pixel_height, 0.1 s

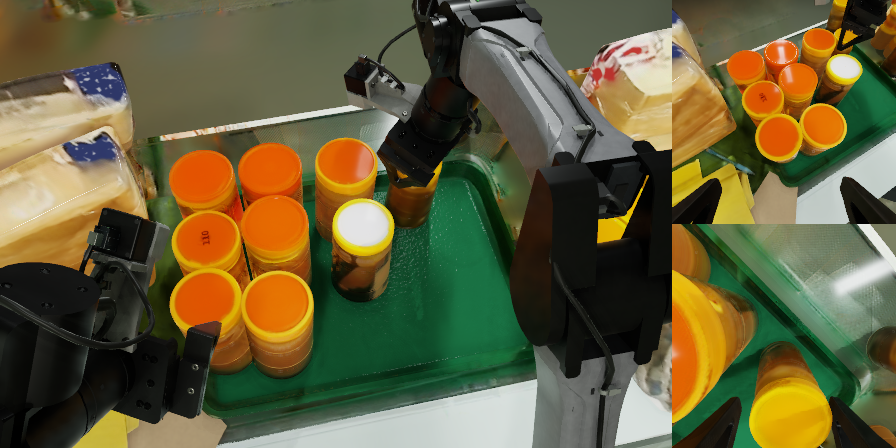R 95 612 478, -17 97 17, 57 -4 82, 69. L -148 486 211, 22 66 71, 95 0 -30, 92. Camera 728, 0 85 53, 100 0 0

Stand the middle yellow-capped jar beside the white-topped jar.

R411171095493500499499 L160318242500500500501
